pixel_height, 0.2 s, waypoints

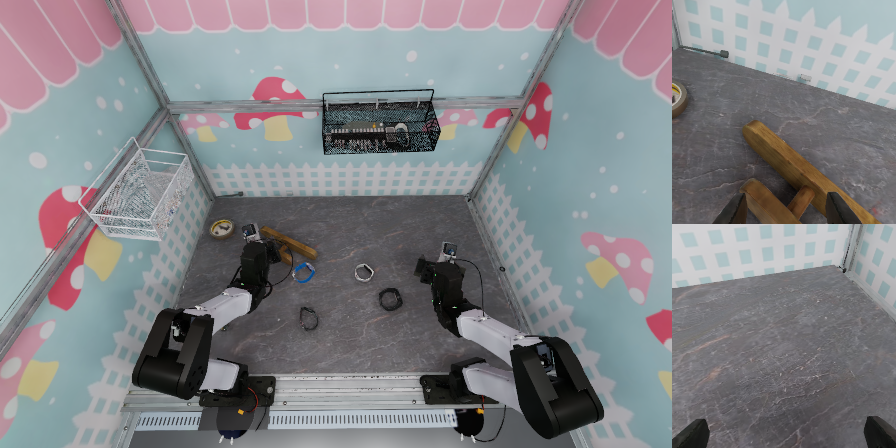R 324 770 458, 21 37 90, 97 2 -23, 94. L -234 745 517, -9 34 94, 96 -22 17, 46. Camera 888, 0 78 62, 100 0 0

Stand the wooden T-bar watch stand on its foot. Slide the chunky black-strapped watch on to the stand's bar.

R435266106480518518500 L266240137474480490499
